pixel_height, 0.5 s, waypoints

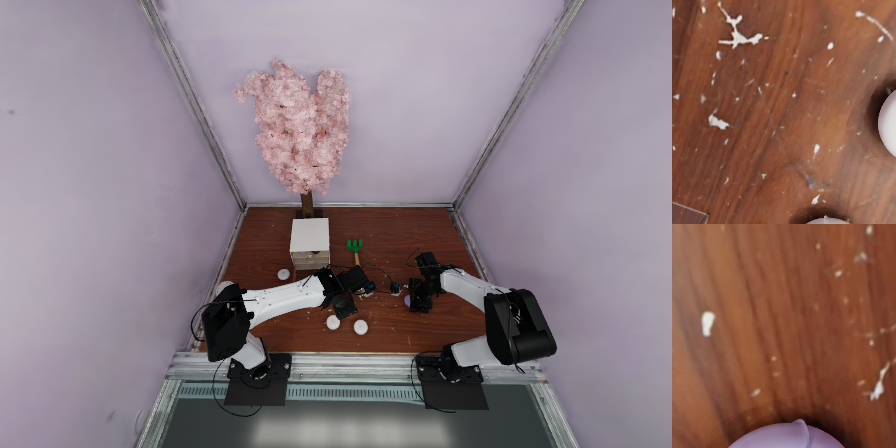R 287 858 333, -17 98 5, 18 -2 98, 70. L 28 775 291, 20 96 20, 33 13 -94, 55. Camera 876, -1 77 64, 100 1 0

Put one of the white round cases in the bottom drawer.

R412301016499500500501 L360317093487510518499
